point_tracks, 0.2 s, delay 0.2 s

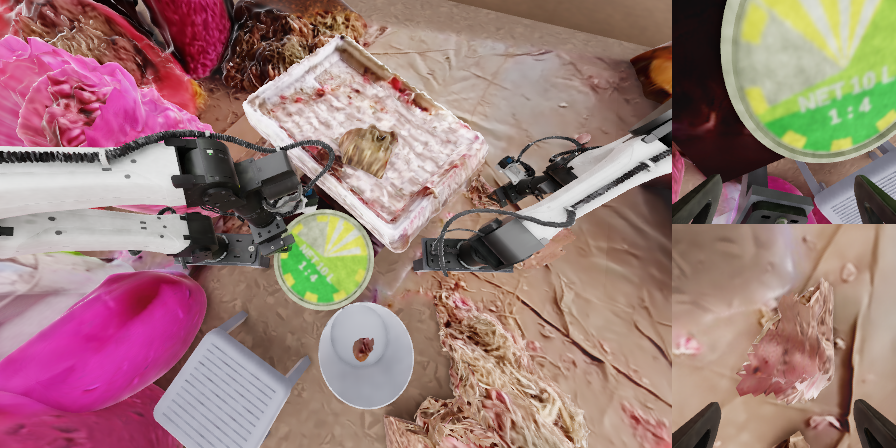R 607 -123 796, -3 -5 100, 86 -52 0, 93. L -131 17 512, 15 40 91, 43 80 -42, 94. Camera 896, -2 -27 -96
0: (532.5, 186.3, 0.676)
1: (488.8, 198.5, 0.796)
2: (515.2, 182.4, 0.796)
10: (255.3, 207.7, 0.404)
11: (288.2, 252.0, 0.488)
12: (272.8, 212.5, 0.536)

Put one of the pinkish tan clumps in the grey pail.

0: (530.8, 187.2, 0.675)
1: (486.6, 200.3, 0.792)
2: (512.0, 184.2, 0.797)
10: (255.2, 207.7, 0.404)
11: (288.2, 252.1, 0.488)
12: (272.7, 212.5, 0.536)
